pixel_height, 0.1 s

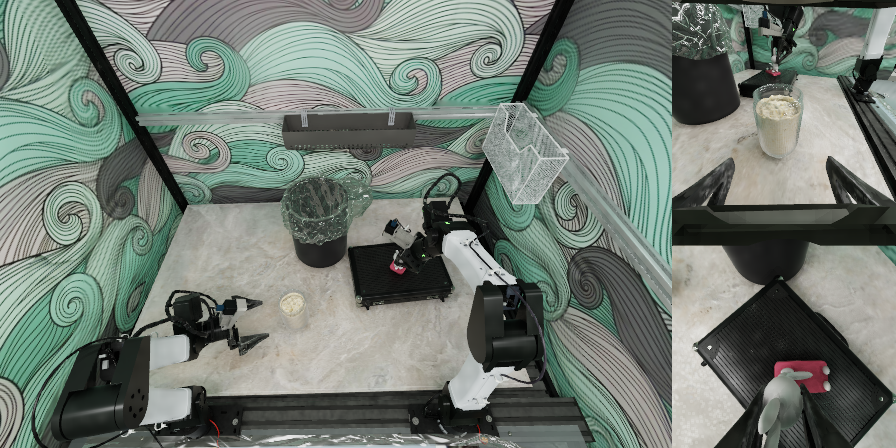R 177 742 503, -41 86 31, 58 -2 81, 34. L -216 777 336, 93 19 33, 34 -2 -94, 96. Camera 868, -1 76 65, 100 2 0

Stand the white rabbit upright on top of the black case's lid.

R399262118497498503466 L261319091500500500501
